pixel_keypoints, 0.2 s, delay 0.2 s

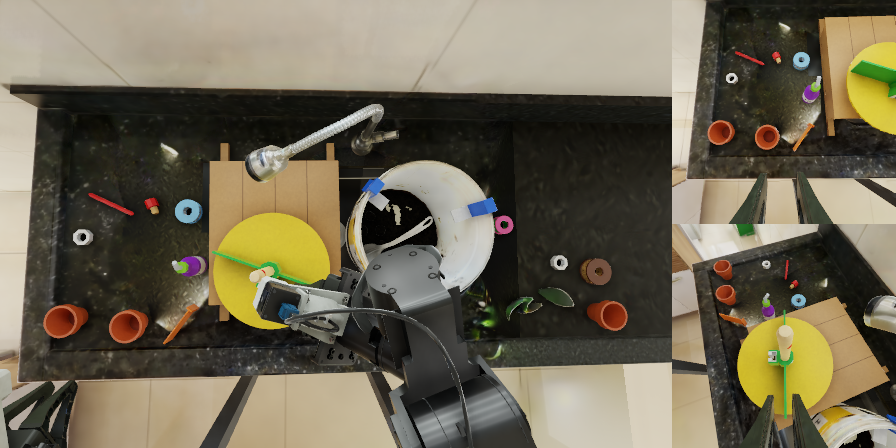R -45 90 409, -71 -17 68, 33 -94 11, 16. L -344 207 394, -6 -50 87, 100 0 7, 25. Camera 692, 6 -8 -99

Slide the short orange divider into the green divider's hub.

R555673450469635460480587460 L161886598262742570223738570
